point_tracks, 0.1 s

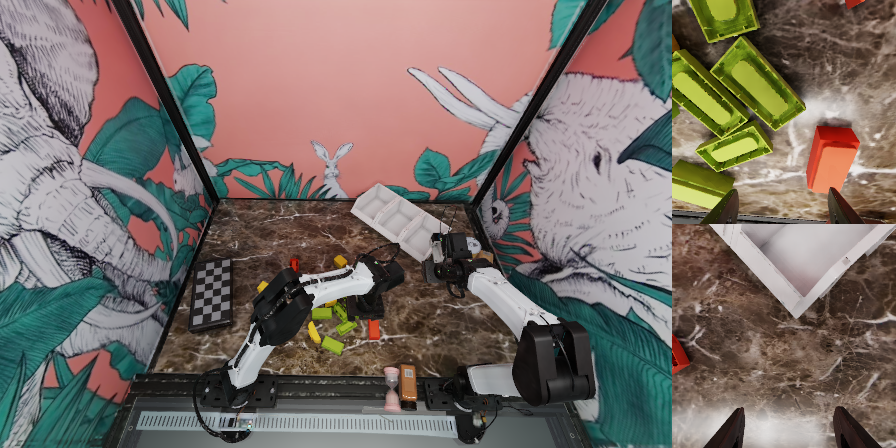R 313 155 888, -4 18 98, 100 -3 4, 57. L 80 290 835, -4 71 70, 100 -3 9, 56. Camera 894, 1 -63 -77
0: (448.1, 271.0, 0.770)
1: (420.2, 271.8, 0.886)
2: (443.4, 270.8, 0.889)
10: (366.6, 298.2, 0.751)
11: (374.1, 317.6, 0.839)
12: (349.6, 319.2, 0.832)

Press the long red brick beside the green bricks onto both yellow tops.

0: (452.7, 271.4, 0.761)
1: (424.4, 272.3, 0.878)
2: (447.4, 271.2, 0.881)
10: (374.0, 297.9, 0.745)
11: (381.3, 315.2, 0.837)
12: (356.6, 316.1, 0.833)
